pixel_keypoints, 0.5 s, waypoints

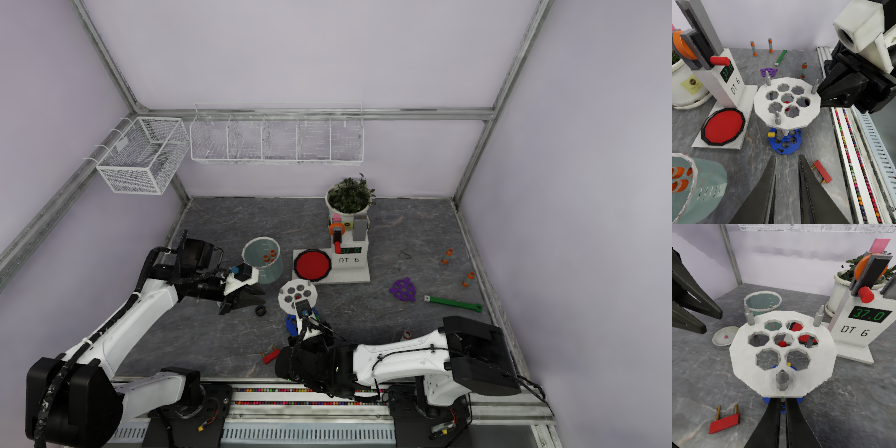R -84 240 747, -33 -43 84, 94 -26 23, 7. L -196 188 749, 86 28 43, 7 76 -64, 20. Camera 886, 0 -64 -77

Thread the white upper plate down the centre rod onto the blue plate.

R479697518464644518471640515 L377596499424617503425600496
